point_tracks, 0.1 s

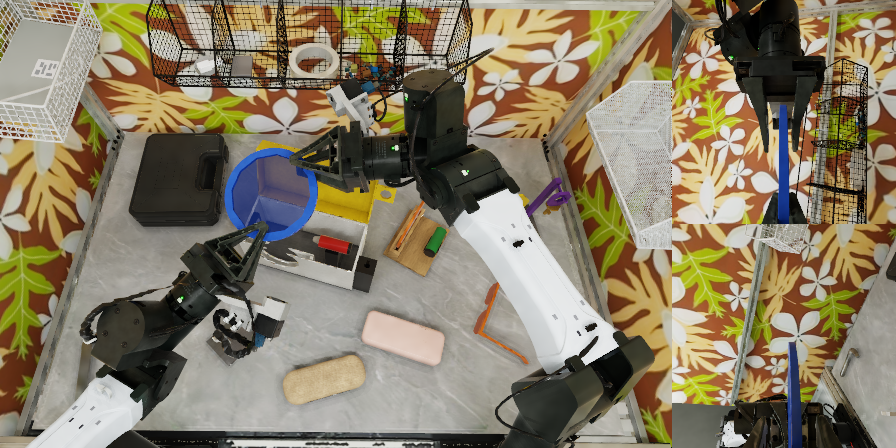R -48 -80 537, -99 6 16, 17 20 96, 30. L -101 10 529, 70 -71 3, 15 20 97, 5. Camera 834, 1 -46 -89
0: (390.1, 157.0, 0.518)
1: (295.9, 158.0, 0.513)
2: (305.3, 170.9, 0.561)
10: (196.0, 295.8, 0.525)
11: (263.4, 232.8, 0.541)
12: (257.1, 229.4, 0.517)

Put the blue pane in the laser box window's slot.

0: (389.2, 156.0, 0.519)
1: (295.1, 156.8, 0.514)
2: (304.6, 169.8, 0.563)
10: (196.0, 295.8, 0.525)
11: (262.8, 232.5, 0.539)
12: (257.7, 229.8, 0.520)
